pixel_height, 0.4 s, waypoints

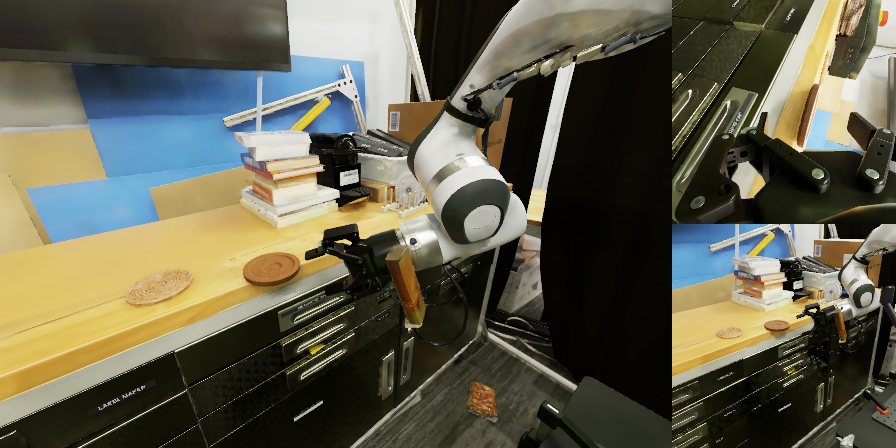R -47 272 416, -95 32 5, -33 -94 -12, 87. Camera 626, -2 38 92, 100 4 0

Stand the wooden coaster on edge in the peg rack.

R293272351490513534499
